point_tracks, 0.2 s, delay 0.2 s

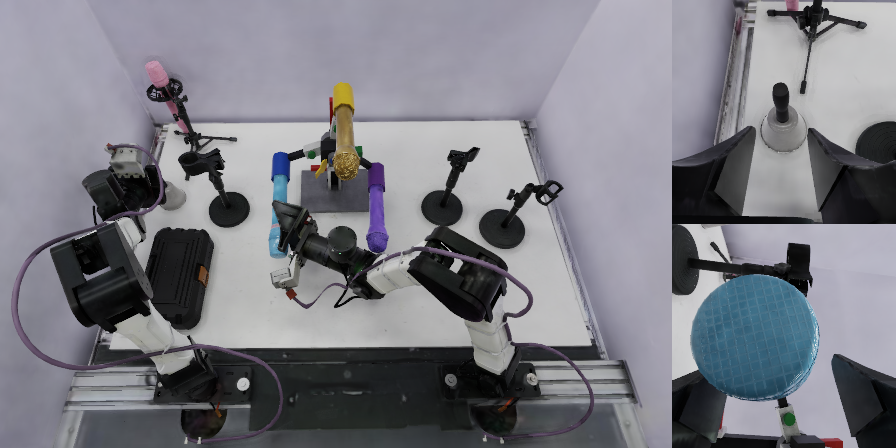R -123 -16 910, -90 -35 26, -10 -41 -91, 88. L -458 -101 1018, -3 -63 77, 100 -4 1, 50. Camera 948, -1 -51 -86
0: (329.0, 236.2, 0.879)
1: (285.6, 226.6, 0.959)
2: (274.9, 205.6, 0.861)
10: (134.6, 212.7, 0.925)
11: (165.7, 182.7, 1.019)
12: (137.6, 183.7, 1.018)

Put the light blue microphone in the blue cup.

0: (327.4, 234.7, 0.887)
1: (285.0, 225.7, 0.968)
2: (273.6, 204.8, 0.870)
10: (134.6, 212.7, 0.925)
11: (165.6, 182.7, 1.018)
12: (137.6, 183.7, 1.018)
